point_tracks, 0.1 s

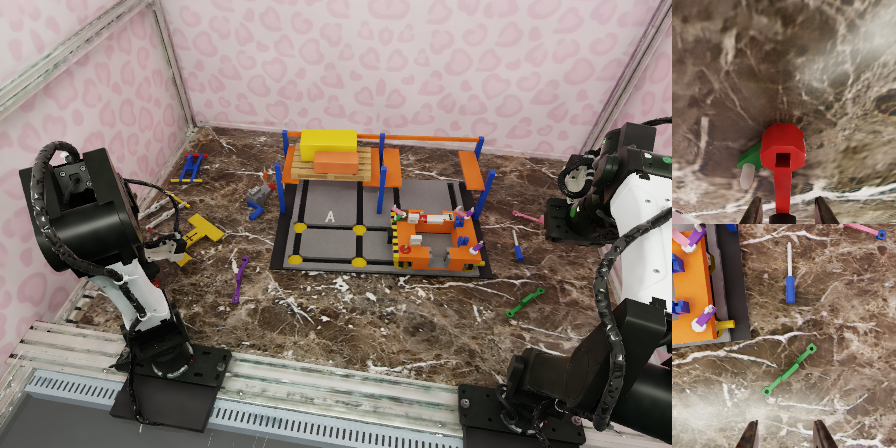R 386 21 712, 6 30 95, 99 12 -10, 30. L -412 138 850, -15 77 62, 75 50 -44, 30. Camera 746, 0 -67 -74
0: (597.0, 213.5, 0.598)
1: (544.4, 234.6, 0.714)
2: (574.6, 238.1, 0.709)
10: (126.8, 248.0, 0.776)
11: (142.6, 297.8, 0.839)
12: (129.7, 284.1, 0.860)

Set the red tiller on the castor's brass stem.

0: (597.0, 213.5, 0.598)
1: (544.0, 234.6, 0.715)
2: (575.1, 238.2, 0.709)
10: (127.5, 250.6, 0.783)
11: (142.9, 299.6, 0.847)
12: (130.1, 285.6, 0.869)
